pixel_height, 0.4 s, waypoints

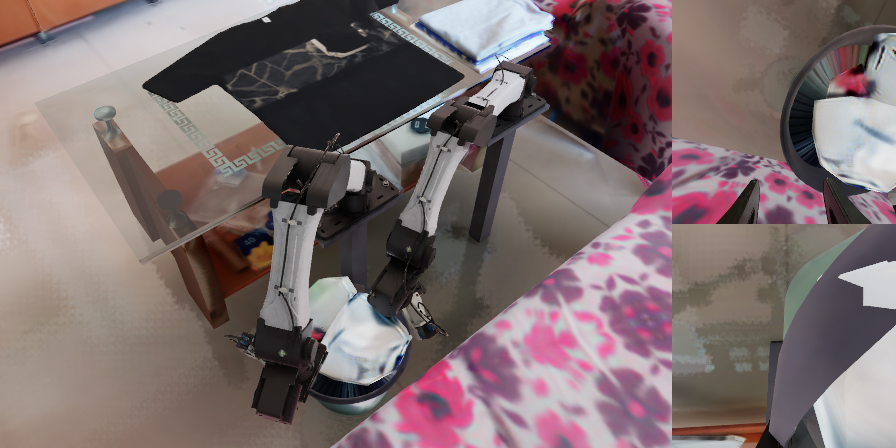R 82 1102 703, -15 98 10, -81 -6 -59, 3. L -94 992 495, 2 96 28, 43 -26 86, 47. Camera 1339, -3 76 65, 100 3 0

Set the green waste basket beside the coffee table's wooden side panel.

R390309242498499502497 L303376345500499500498
